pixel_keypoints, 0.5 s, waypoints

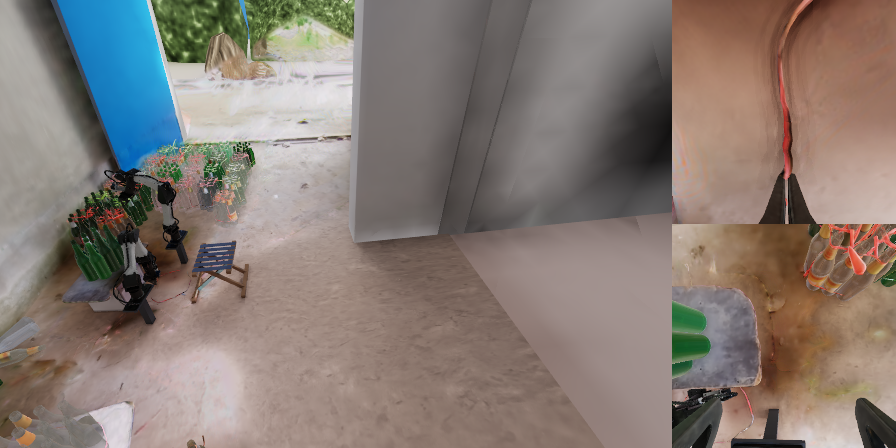R -1456 -159 2248, -48 72 51, -1 -58 81, 94. L -1280 423 2285, 1 82 58, 95 -18 24, 3. Camera 1693, 0 -82 -58

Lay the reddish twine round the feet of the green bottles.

L303549441311569442309569444
